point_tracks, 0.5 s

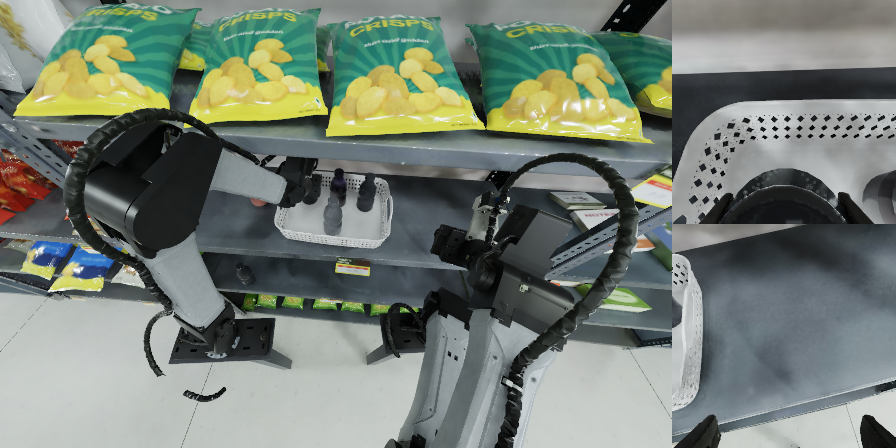R 267 33 476, 17 -23 96, 95 28 -11, 81. L -89 -135 686, 5 -29 95, 100 9 -2, 56. Camera 561, 2 -59 -81
0: (482.5, 260.4, 0.361)
1: (433.8, 232.7, 0.482)
2: (479.9, 245.7, 0.471)
10: (300.1, 186.2, 0.571)
11: (319.9, 182.5, 0.685)
12: (296.3, 180.4, 0.686)

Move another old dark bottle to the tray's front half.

0: (482.5, 260.4, 0.361)
1: (433.6, 232.7, 0.482)
2: (480.0, 245.8, 0.471)
10: (300.5, 191.2, 0.534)
11: (306.4, 182.5, 0.647)
12: (294.7, 183.2, 0.642)
